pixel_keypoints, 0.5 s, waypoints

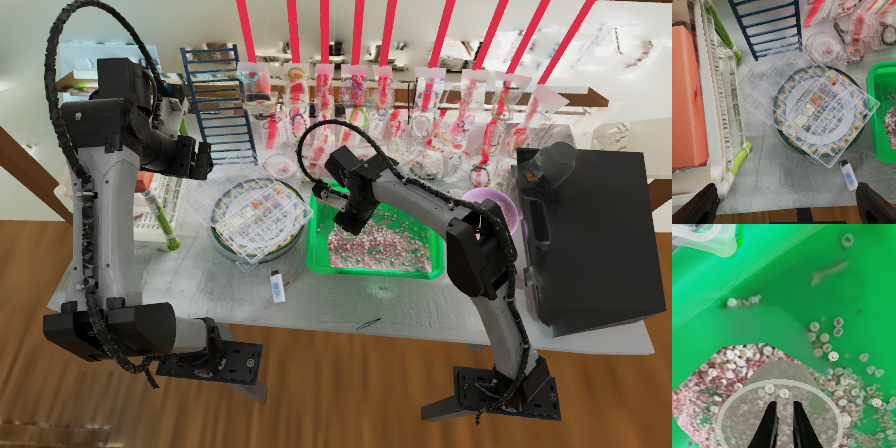R 35 5 952, -15 41 90, 54 -73 42, 13. L -276 -109 705, 2 3 100, 99 13 -3, 93. Camera 871, 2 -48 -87

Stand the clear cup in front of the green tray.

R524452457512498462516484460 L315387500
